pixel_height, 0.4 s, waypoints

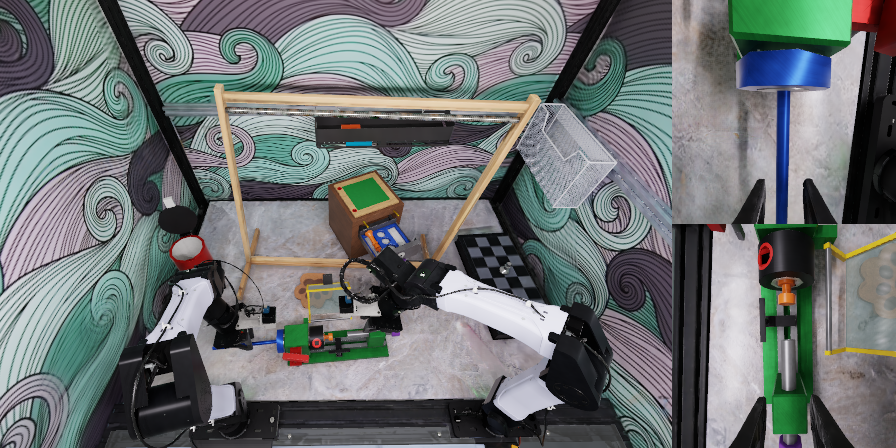R 73 739 313, -46 89 -3, -8 0 100, 28. L -220 797 289, 35 93 -13, 9 -17 -98, 26. Camera 888, 0 76 65, 100 0 0

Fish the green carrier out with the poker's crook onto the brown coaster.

R366323149500500500499 L268342080478508529501
